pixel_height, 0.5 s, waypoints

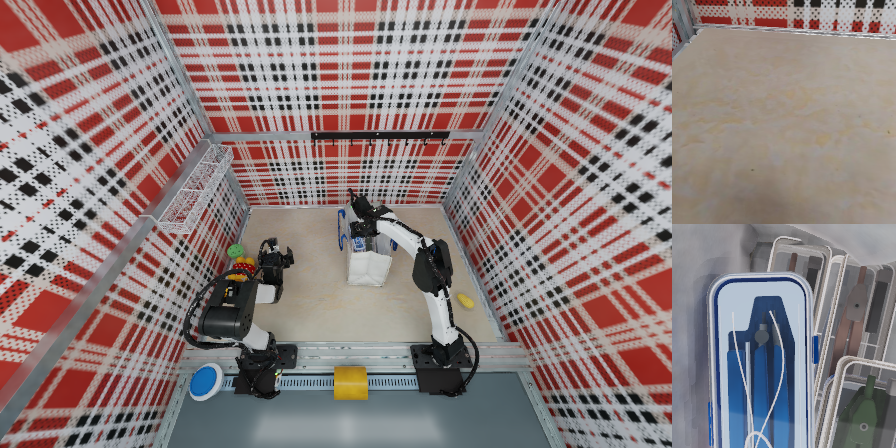R 101 766 585, -12 91 40, 99 7 15, 61. L -265 787 509, -20 32 93, 98 3 20, 91. Camera 895, -1 77 64, 100 1 0

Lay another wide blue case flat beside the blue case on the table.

R358234119501499500501 L277251108
